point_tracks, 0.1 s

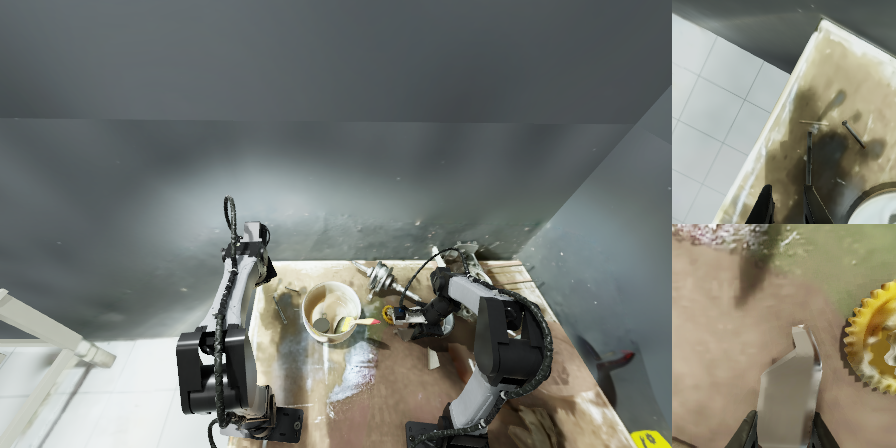R 240 338 829, -40 72 56, -5 -63 78, 32. L -236 169 793, -22 42 88, 86 -35 38, 21. Camera 854, 3 -68 -73
0: (436.4, 311.3, 0.762)
1: (415.2, 340.1, 0.809)
2: (410.6, 324.4, 0.849)
10: (254.9, 269.7, 0.687)
11: (263.6, 277.6, 0.800)
12: (250.4, 283.4, 0.785)

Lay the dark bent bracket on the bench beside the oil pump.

0: (436.5, 315.1, 0.758)
1: (416.6, 348.2, 0.792)
2: (410.3, 328.1, 0.847)
10: (254.9, 269.7, 0.687)
11: (263.7, 277.5, 0.800)
12: (250.3, 283.5, 0.785)
